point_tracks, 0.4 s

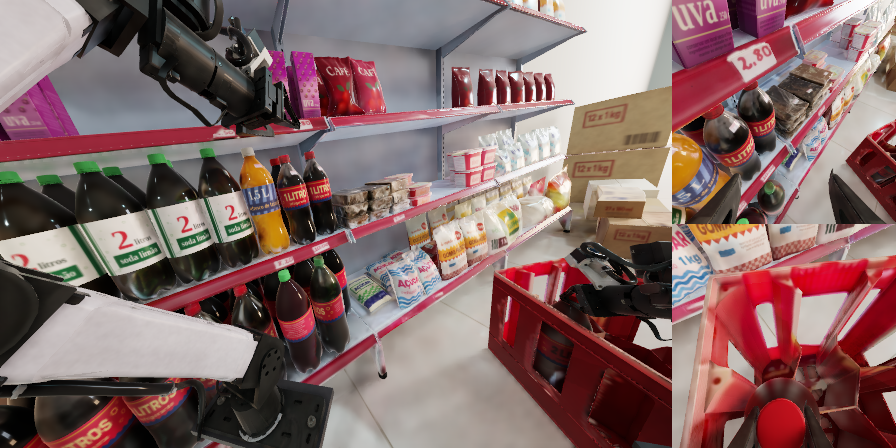R 608 189 483, 17 31 93, 98 -13 -14, 28. L -106 -189 367, 45 3 89, 90 -3 -44, 60. Camera 590, -18 -94 -30
0: (633.9, 300.9, 0.371)
1: (561.9, 298.3, 0.486)
2: (583.7, 296.8, 0.479)
10: (220.7, 84.4, 0.260)
11: (298.3, 121.7, 0.349)
12: (266.8, 132.4, 0.385)

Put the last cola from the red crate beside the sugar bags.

0: (638.5, 286.8, 0.362)
1: (570.9, 287.1, 0.475)
2: (580.1, 286.4, 0.473)
10: (220.9, 84.5, 0.260)
11: (298.3, 121.8, 0.350)
12: (266.9, 132.4, 0.385)
